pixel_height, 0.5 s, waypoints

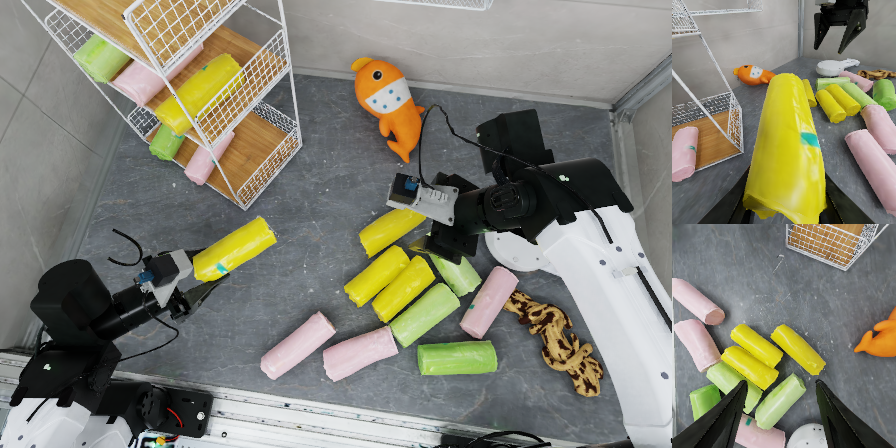R 133 545 181, -47 87 13, 26 0 97, 69. L -195 571 121, 77 32 55, 55 9 -83, 43. Camera 723, 0 95 32, 100 0 0

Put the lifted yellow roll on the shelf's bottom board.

R470242153462562470501 L160236119495447502497
